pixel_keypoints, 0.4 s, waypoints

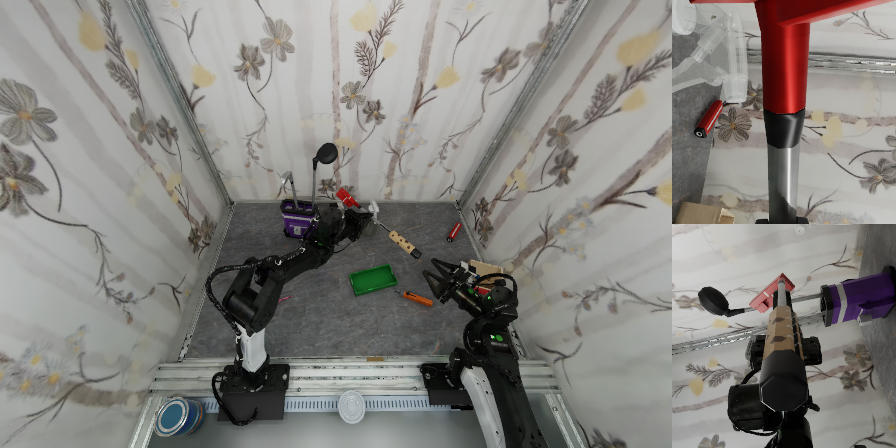R 279 130 724, -62 -60 50, -17 72 67, 54. L 111 -24 851, 78 -38 50, 11 -70 -71, 10. Camera 897, 1 -63 -78

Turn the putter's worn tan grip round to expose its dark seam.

R632612495601552490589578499 L506510499533486503531492495
